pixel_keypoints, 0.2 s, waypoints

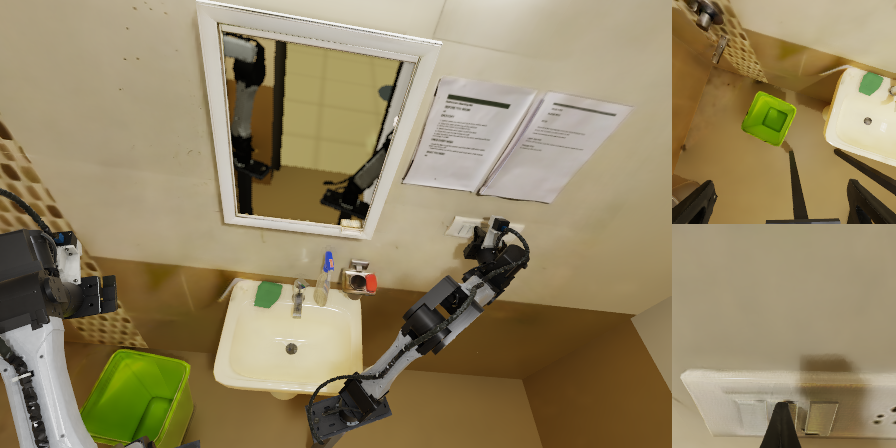R 411 18 1026, 0 -71 71, 99 10 10, 0. L -471 139 658, -30 17 94, 94 -11 32, 93. Camera 1177, 16 -64 -75

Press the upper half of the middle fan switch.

R649557517635510518641512518
